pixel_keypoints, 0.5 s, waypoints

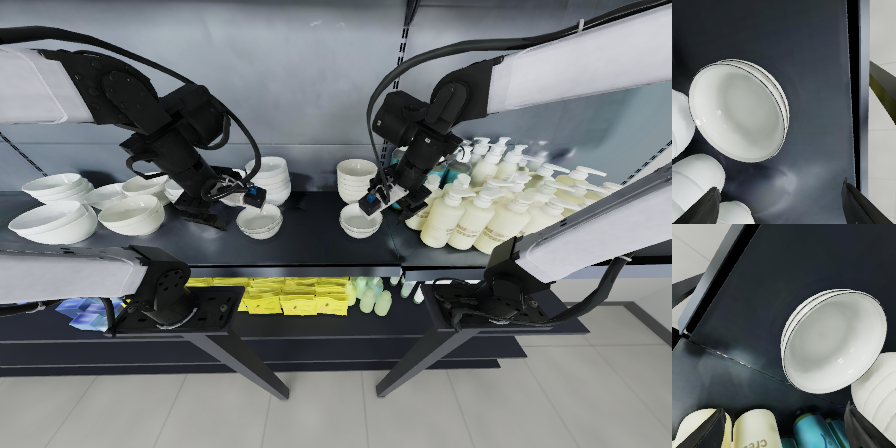R 123 -35 448, -19 56 81, -61 -71 35, 74. L -237 -27 421, 6 51 86, -19 85 -49, 75. Camera 394, 1 -75 -67

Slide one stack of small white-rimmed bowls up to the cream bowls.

R578415489566497492537453494 L356424500384511498405456504
